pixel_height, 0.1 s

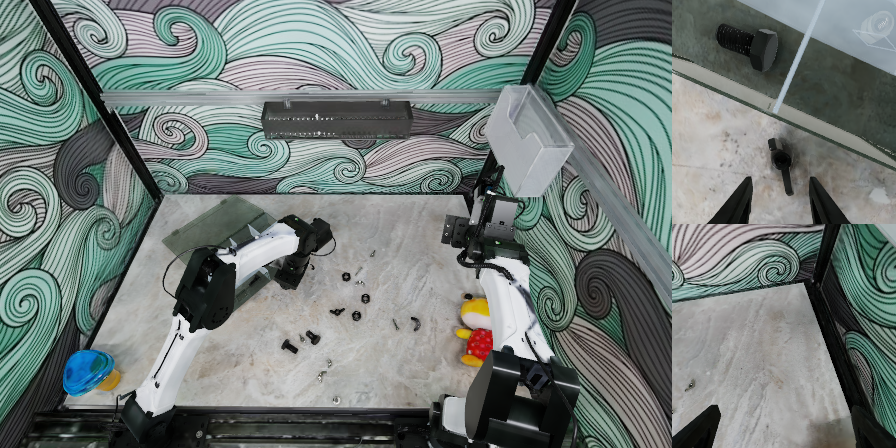R 320 621 506, 16 64 76, 98 0 -21, 92. L -147 833 490, -28 95 8, 32 1 95, 40. Camera 866, -1 76 64, 100 1 0

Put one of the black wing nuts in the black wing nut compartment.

R470229245 L287282021501499501501
